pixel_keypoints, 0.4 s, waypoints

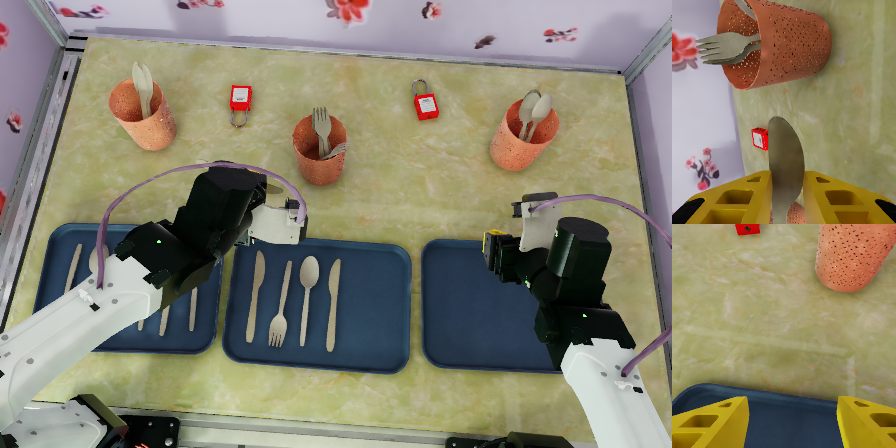R 274 18 810, -8 -45 89, 100 -9 4, 46. L -118 -52 782, 24 -43 87, -15 87 47, 16. Camera 879, 1 -34 -94

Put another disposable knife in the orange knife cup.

R708579500652520500696514500 L363455479395387457390369462
